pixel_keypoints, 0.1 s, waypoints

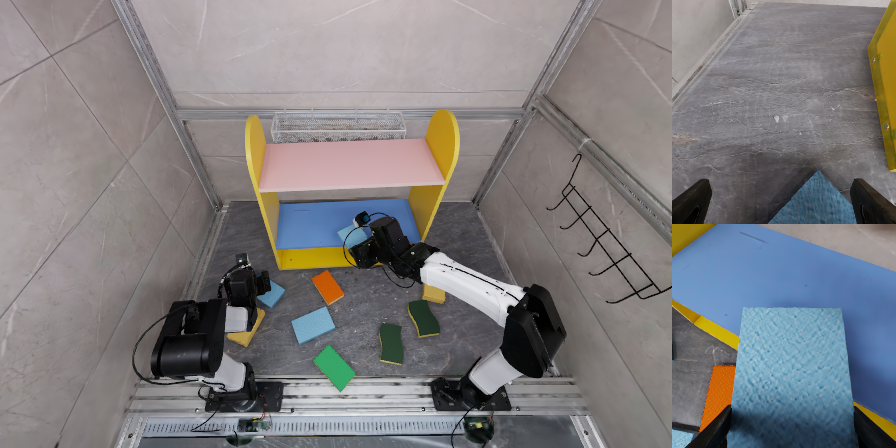R 78 69 844, -41 -8 91, 84 -43 34, 71. L -300 179 941, -25 -28 93, 96 -16 21, 92. Camera 888, 0 -64 -77

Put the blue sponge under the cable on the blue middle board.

R531522548506515558530506540 L412605500
